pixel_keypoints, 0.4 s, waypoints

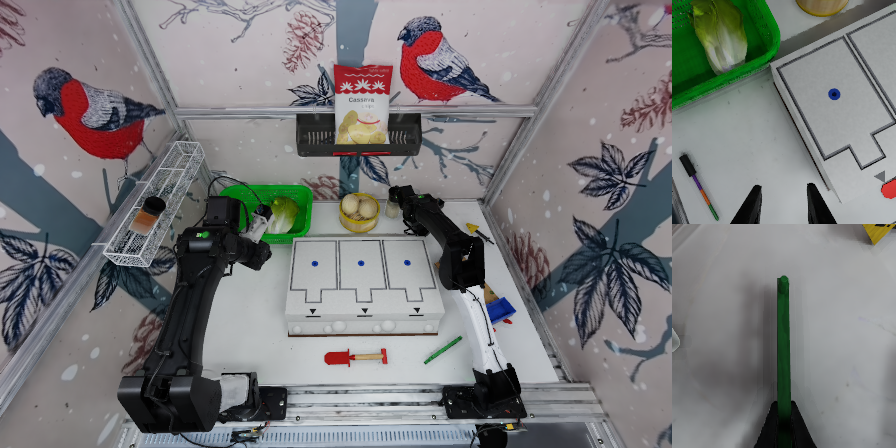R 337 22 1079, 48 29 83, 57 62 -55, 7. L -194 76 740, 22 17 96, 90 34 -27, 30. Camera 878, 0 -65 -76

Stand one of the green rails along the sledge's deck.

R583477400580496415583499423 L419530541457543515447518525
